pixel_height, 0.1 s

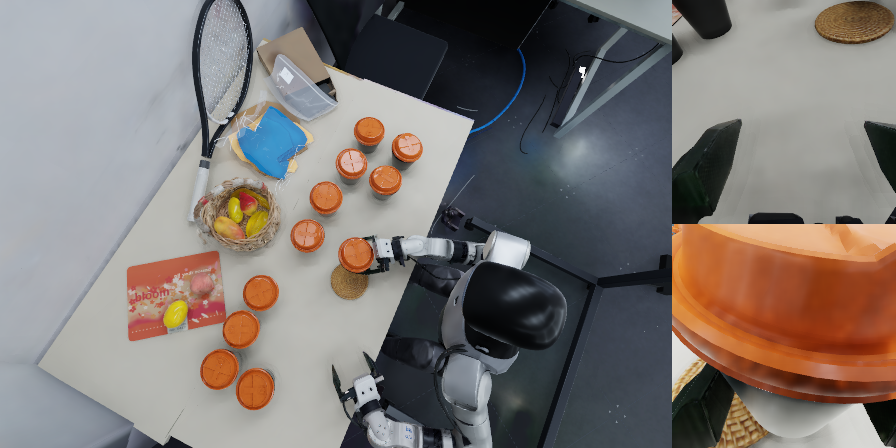R 51 897 147, -97 18 -16, -16 0 99, 68. L 38 908 -116, -39 45 81, 92 16 35, 82. Camera 955, 0 96 27, 100 0 0

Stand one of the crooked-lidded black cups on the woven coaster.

R351271057500486499489 L352352049507501499500
